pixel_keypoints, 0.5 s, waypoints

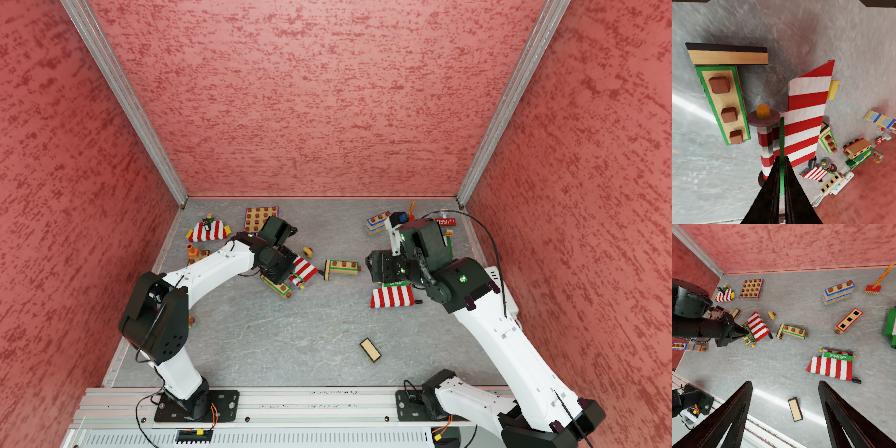R 108 86 707, -38 -3 92, 92 -5 38, 68. L -138 145 911, 27 38 88, 58 -79 17, 4. Camera 893, 1 -63 -77

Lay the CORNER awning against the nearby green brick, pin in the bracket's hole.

R576566500528557498562551502 L438557520457566519454571522
